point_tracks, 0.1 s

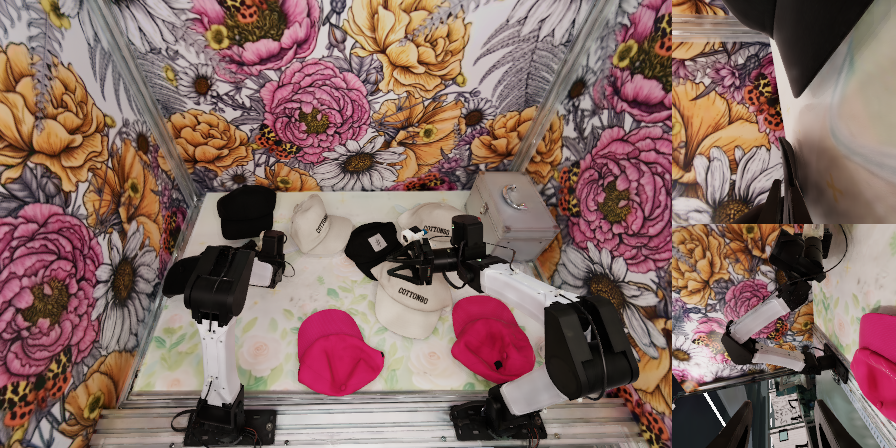R 134 98 769, -99 11 7, 13 75 64, 47. L -314 86 1005, -81 -20 56, 24 75 61, 7. Camera 866, -1 -65 -76
0: (443.8, 260.2, 0.761)
1: (392.2, 255.6, 0.747)
2: (392.6, 274.7, 0.790)
10: (260.9, 262.0, 0.938)
11: (236.5, 254.7, 1.013)
12: (232.8, 248.6, 0.997)

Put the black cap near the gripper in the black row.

0: (443.8, 260.3, 0.761)
1: (392.2, 255.5, 0.747)
2: (392.6, 274.9, 0.791)
10: (264.2, 267.8, 0.951)
11: (241.9, 260.1, 1.031)
12: (238.7, 254.8, 1.018)
